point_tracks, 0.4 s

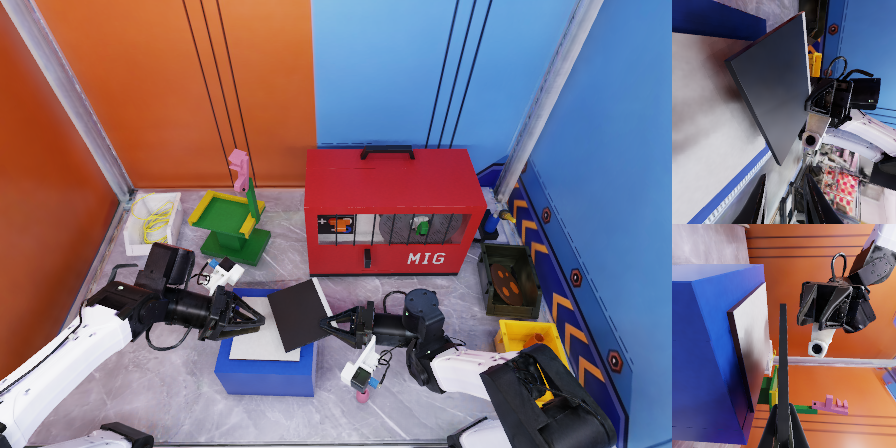R -18 192 752, -99 -6 13, -6 -65 -76, 6. L -147 182 719, 89 29 35, 46 -57 -68, 27. Camera 873, 0 -65 -76
0: (389.7, 330.3, 0.737)
1: (327.1, 327.2, 0.762)
2: (326.1, 321.1, 0.742)
10: (188.9, 308.9, 0.676)
11: (260.0, 318.0, 0.702)
12: (251.7, 328.2, 0.735)

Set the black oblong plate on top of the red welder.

0: (396.2, 322.1, 0.703)
1: (333.1, 306.4, 0.738)
2: (332.6, 301.2, 0.723)
10: (182.1, 307.7, 0.703)
11: (252.4, 305.7, 0.727)
12: (246.1, 319.4, 0.764)
